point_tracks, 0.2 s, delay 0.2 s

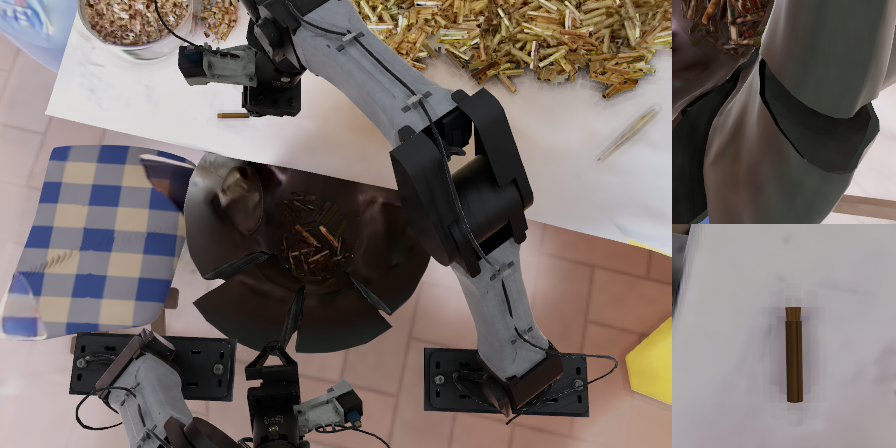R -106 -167 848, -38 21 90, -1 -97 22, 35. L -85 210 900, -7 -52 85, 4 85 52, 91. Camera 854, 0 -23 -97
0: (284.0, 58.8, 0.740)
1: (256.2, 118.3, 0.842)
2: (256.8, 79.7, 0.854)
10: (275.7, 440.8, 0.798)
11: (279.9, 400.0, 0.929)
12: (272.7, 342.9, 0.871)

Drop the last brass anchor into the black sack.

0: (288.5, 58.6, 0.746)
1: (260.6, 119.4, 0.847)
2: (261.1, 81.1, 0.860)
10: (275.8, 440.8, 0.797)
11: (280.2, 400.4, 0.929)
12: (272.7, 342.6, 0.871)
